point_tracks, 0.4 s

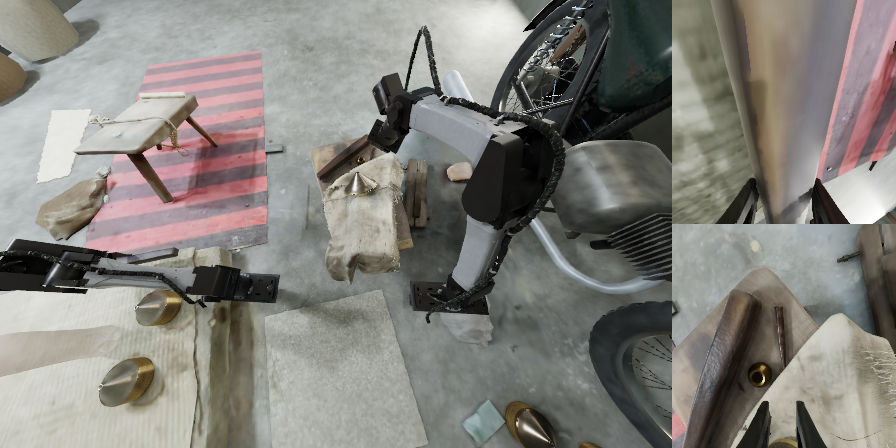R 149 -268 647, -2 -7 100, 89 44 5, 20. L -788 142 715, 4 -4 100, -20 -98 -3, 40. Camera 884, -3 -40 -92
0: (390.3, 131.6, 0.528)
1: (374.2, 143.4, 0.646)
2: (384.6, 148.9, 0.648)
10: (85.5, 270.2, 0.595)
11: (127.0, 253.6, 0.714)
12: (130.7, 268.8, 0.716)

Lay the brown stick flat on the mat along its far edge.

0: (390.3, 131.6, 0.527)
1: (374.1, 143.3, 0.646)
2: (384.7, 148.9, 0.648)
10: (92.0, 274.6, 0.625)
11: (130.9, 262.0, 0.744)
12: (132.5, 266.8, 0.745)
